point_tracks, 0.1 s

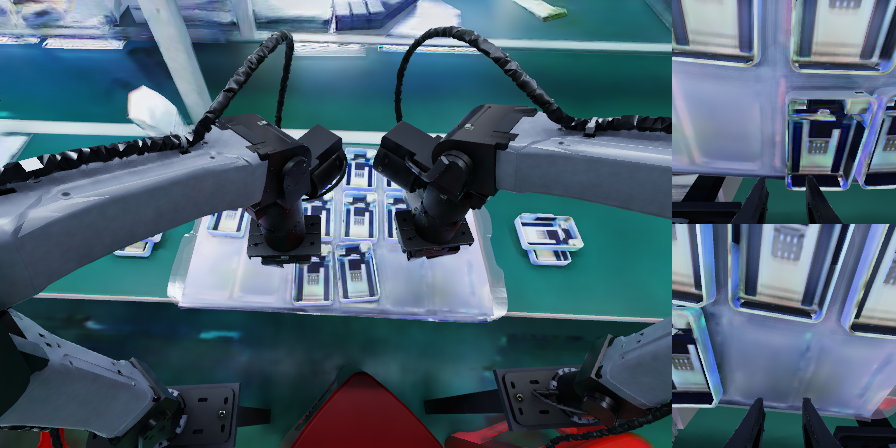R 138 50 529, -1 53 85, 99 -10 7, 28. L -73 61 521, -2 53 85, 100 -2 4, 29. Camera 566, 1 -52 -86
0: (440.1, 213.8, 0.427)
1: (405.2, 255.7, 0.527)
2: (433.9, 252.6, 0.530)
10: (282.2, 221.9, 0.419)
11: (306.2, 261.0, 0.522)
12: (276.0, 261.7, 0.520)

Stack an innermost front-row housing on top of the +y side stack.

0: (440.1, 213.8, 0.427)
1: (404.8, 255.7, 0.527)
2: (434.1, 252.6, 0.530)
10: (282.4, 224.3, 0.425)
11: (306.8, 262.1, 0.528)
12: (276.4, 262.9, 0.526)
